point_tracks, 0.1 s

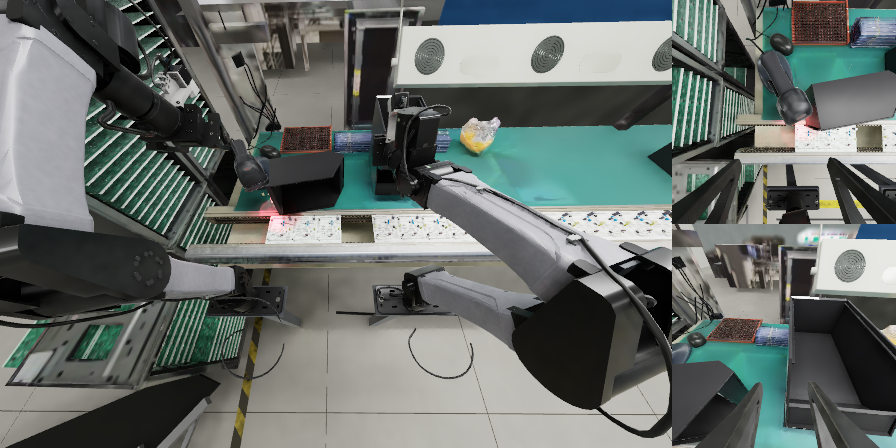R 134 -226 515, -5 -64 77, 100 -8 -1, 49. L -294 -175 425, 3 6 100, 100 -2 -2, 92. Camera 565, -2 -52 -85
0: (399.0, 156.8, 0.423)
1: (372.7, 141.4, 0.515)
2: (398.4, 139.3, 0.515)
10: (150.9, 110.2, 0.306)
11: (229.1, 144.8, 0.424)
12: (179.8, 146.5, 0.427)

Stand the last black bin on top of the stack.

0: (401.3, 167.8, 0.410)
1: (374.6, 147.7, 0.497)
2: (397.6, 141.8, 0.491)
10: (150.9, 110.2, 0.306)
11: (229.1, 144.8, 0.424)
12: (179.7, 146.5, 0.427)
